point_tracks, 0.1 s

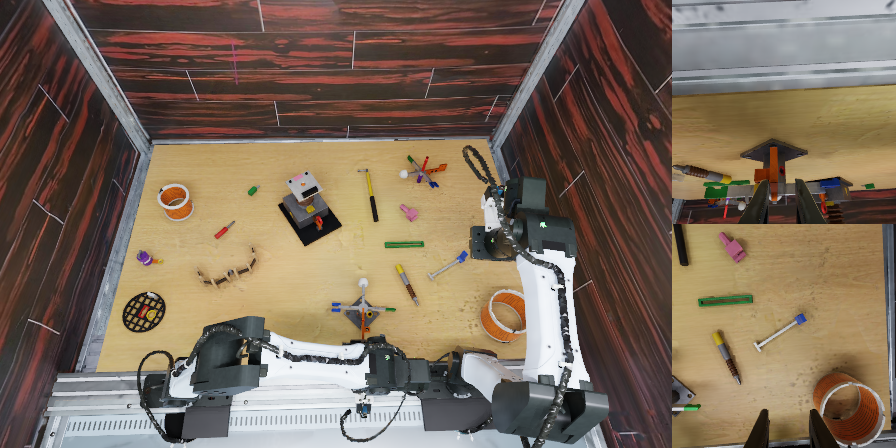R 311 49 796, 0 14 99, 100 4 -1, 26. L 56 279 848, -5 2 100, -100 -4 -5, 20. Camera 936, 1 -50 -86
0: (506.4, 241.5, 0.677)
1: (470.4, 246.5, 0.796)
2: (491.8, 247.4, 0.796)
10: (368.1, 365.0, 0.728)
11: (352.0, 346.1, 0.847)
12: (369.5, 346.4, 0.849)

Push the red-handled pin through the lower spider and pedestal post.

0: (506.4, 241.5, 0.677)
1: (470.3, 246.6, 0.796)
2: (491.8, 247.5, 0.796)
10: (369.8, 364.3, 0.716)
11: (354.3, 343.9, 0.835)
12: (372.4, 344.0, 0.837)
